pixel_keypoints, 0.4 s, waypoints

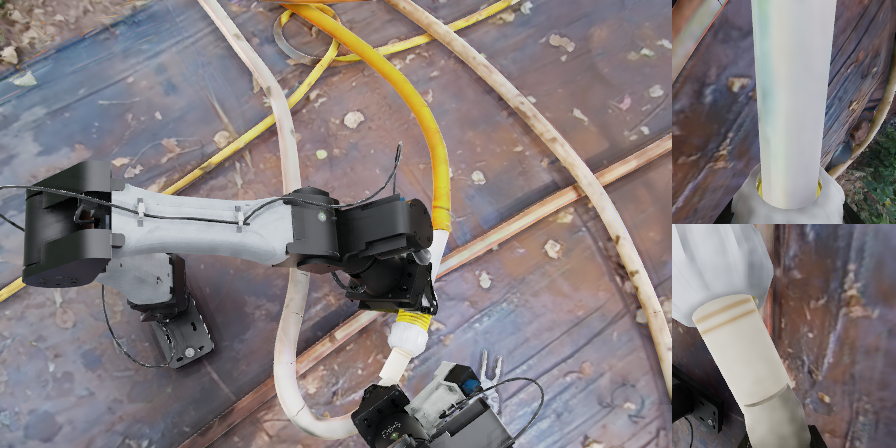R 53 224 832, -20 -21 96, 54 79 29, 25. L 108 111 876, 56 52 64, 77 -5 -64, 46. Camera 1003, 0 -29 -96

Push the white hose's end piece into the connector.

R579822495540757502548775492 L534557500586623517574623484
